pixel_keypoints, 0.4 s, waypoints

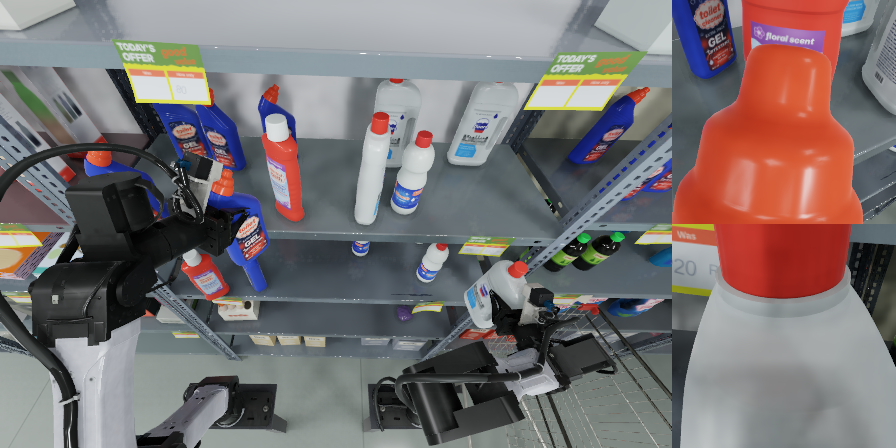R 408 171 668, -6 -66 75, 100 -6 3, 44. L -181 -27 488, 43 -38 82, 88 36 -29, 40. Camera 898, 2 -63 -78

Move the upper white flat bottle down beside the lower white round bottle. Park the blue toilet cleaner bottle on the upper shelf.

R668634692641580671648580671 L337439599389410601379408571
